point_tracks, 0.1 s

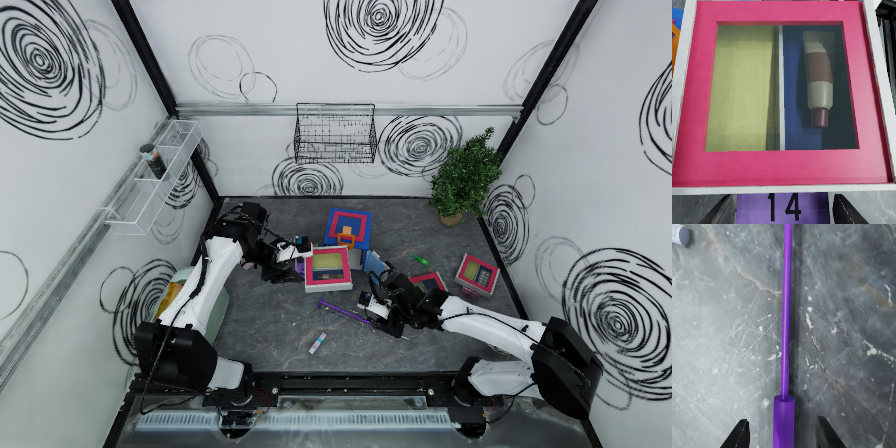R 126 292 832, -43 44 79, 37 -71 60, 39. L -102 124 752, 60 46 65, 10 77 -63, 56. Camera 888, 1 -64 -77
0: (402.1, 313.1, 0.737)
1: (374.8, 329.6, 0.814)
2: (380.4, 311.6, 0.850)
10: (265.0, 252.1, 0.674)
11: (299.0, 281.8, 0.728)
12: (298.7, 257.6, 0.776)

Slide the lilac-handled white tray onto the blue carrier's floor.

0: (405.1, 314.7, 0.743)
1: (378.7, 330.6, 0.822)
2: (384.9, 312.8, 0.857)
10: (264.7, 252.0, 0.674)
11: (298.5, 279.4, 0.733)
12: (298.2, 260.0, 0.772)
